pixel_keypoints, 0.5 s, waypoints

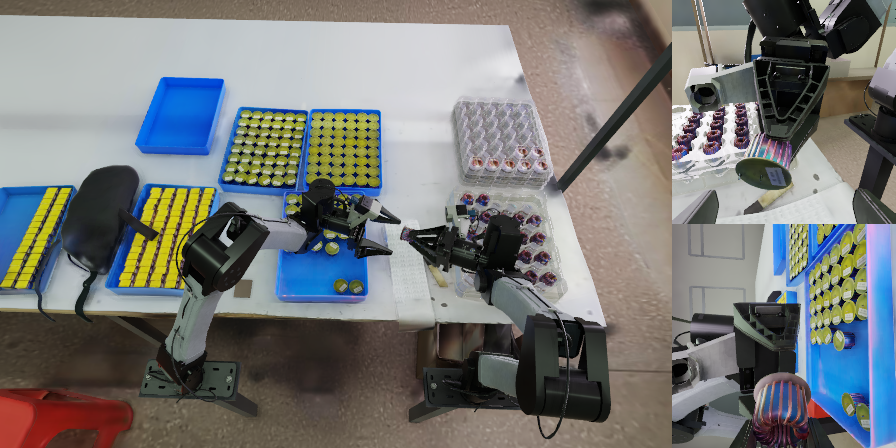R 174 33 877, -87 -28 40, 21 51 83, 30. L 125 28 890, 95 29 -13, -32 83 -47, 80. Camera 913, 0 -51 -86

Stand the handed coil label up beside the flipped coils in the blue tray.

R626549508572517496571531486 L512495506554545488567491490
